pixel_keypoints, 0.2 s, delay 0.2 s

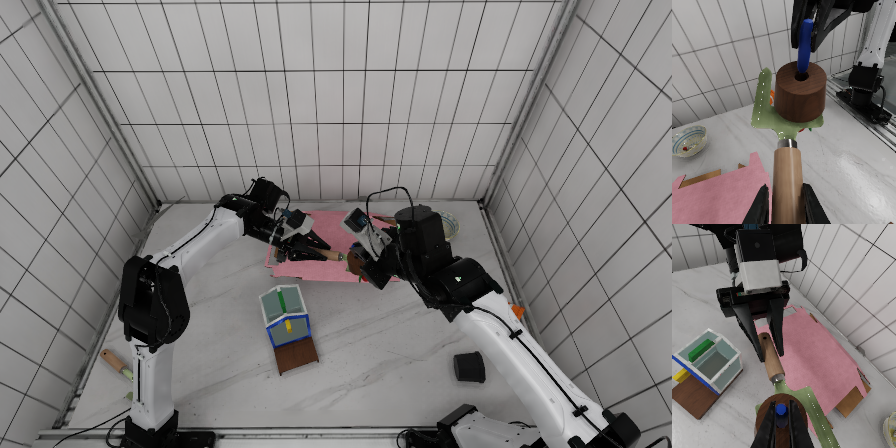R 43 51 704, -59 -12 80, 60 -73 34, 8. L -32 65 805, 94 35 1, -30 79 -53, 23. Camera 898, -1 -66 -75

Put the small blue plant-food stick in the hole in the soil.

R564560518518549520524538517 L437515500485548507487537492
